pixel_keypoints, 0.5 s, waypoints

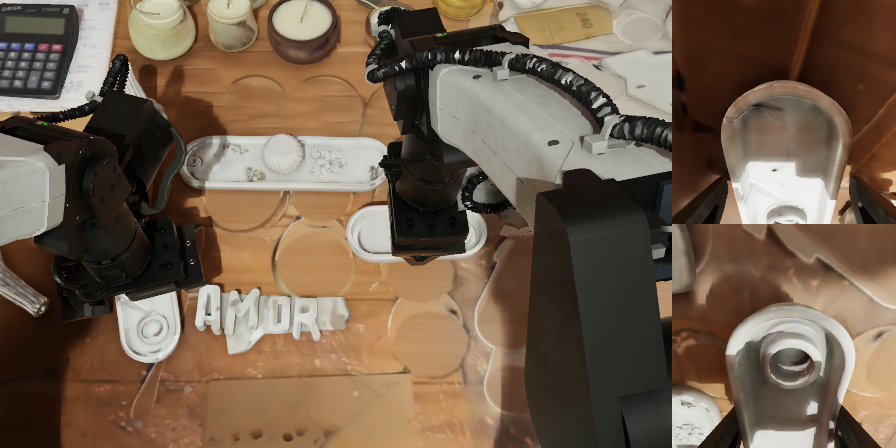R 82 6 646, 0 45 89, 4 89 -45, 61. L -197 72 650, 0 46 89, 96 -24 13, 86. Camera 625, 0 -46 -89

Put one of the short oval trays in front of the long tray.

R584426543568474530572554542 L277528499365583500259623498
